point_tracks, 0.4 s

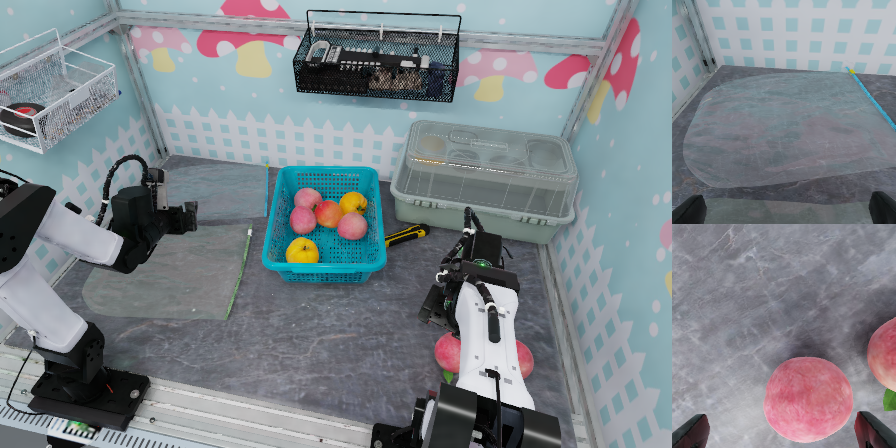R 219 188 741, 11 44 89, 86 41 -31, 87. L -380 -44 955, 4 -42 91, 100 3 -2, 94. Camera 744, 0 -73 -69
0: (467.3, 310.9, 0.634)
1: (428.5, 313.1, 0.758)
2: (484.4, 341.6, 0.724)
10: (152.0, 227.2, 0.847)
11: (198.7, 206.0, 0.954)
12: (150.9, 204.5, 0.957)

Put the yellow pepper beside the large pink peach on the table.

0: (440.8, 265.5, 0.632)
1: (393.9, 285.8, 0.740)
2: (453.2, 300.6, 0.730)
10: (152.0, 227.1, 0.847)
11: (198.7, 205.9, 0.954)
12: (150.9, 204.4, 0.956)
